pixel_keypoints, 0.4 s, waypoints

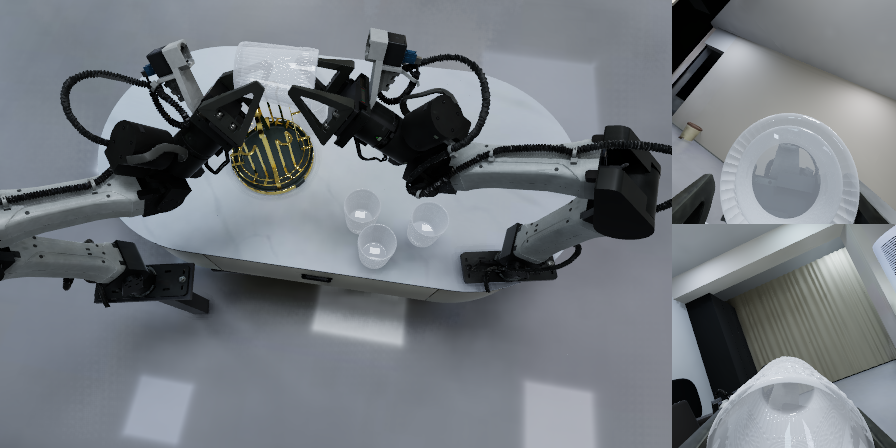R -45 -191 512, -82 -40 -40, 4 -74 67, 76. L -101 -192 520, 75 -52 -41, 0 63 -78, 85. Camera 854, -2 -35 -94

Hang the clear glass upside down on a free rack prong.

R538351500462311506469260496 L370360484417289491427256458
